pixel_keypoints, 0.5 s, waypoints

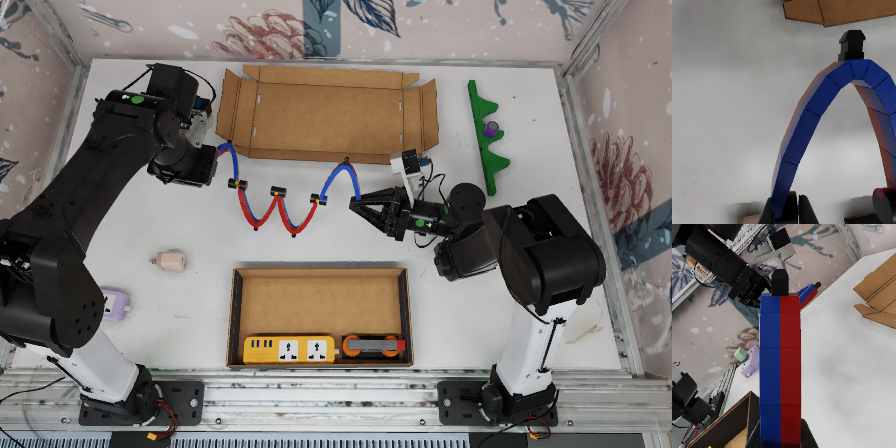R 37 -36 803, -98 -19 4, 12 -45 89, 18. L -243 -84 809, 3 21 98, 98 18 -7, 13. Camera 847, 2 -38 -92

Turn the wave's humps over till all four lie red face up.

R584493508518481523520468495 L344394495372431497362429495
